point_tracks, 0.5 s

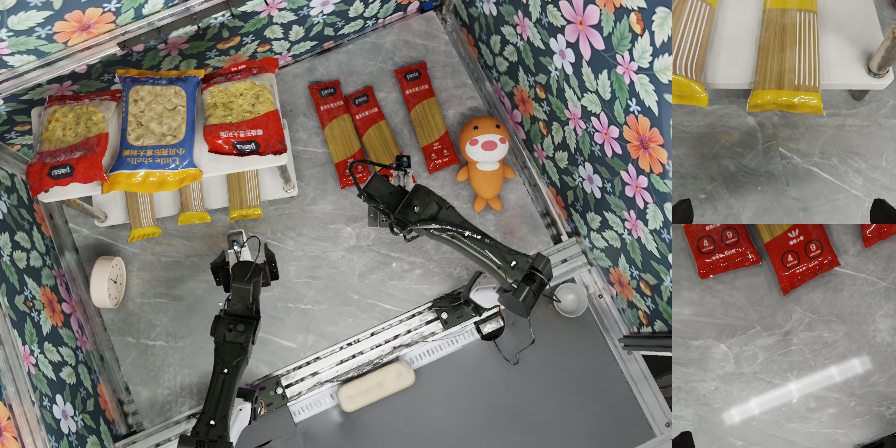R 137 -29 1334, 0 -5 100, 100 1 0, 94. L -205 64 1375, -12 -61 78, 99 -16 3, 95. Camera 1524, 0 -19 -98
0: (404.6, 212.4, 1.215)
1: (372.4, 210.3, 1.334)
2: (424.5, 211.0, 1.334)
10: (245.5, 289.4, 1.280)
11: (270.3, 248.5, 1.376)
12: (220.0, 256.6, 1.373)

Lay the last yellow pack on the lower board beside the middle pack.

0: (404.6, 212.4, 1.215)
1: (372.3, 210.3, 1.334)
2: (424.5, 211.0, 1.335)
10: (245.6, 290.2, 1.284)
11: (270.2, 251.1, 1.383)
12: (220.1, 259.0, 1.378)
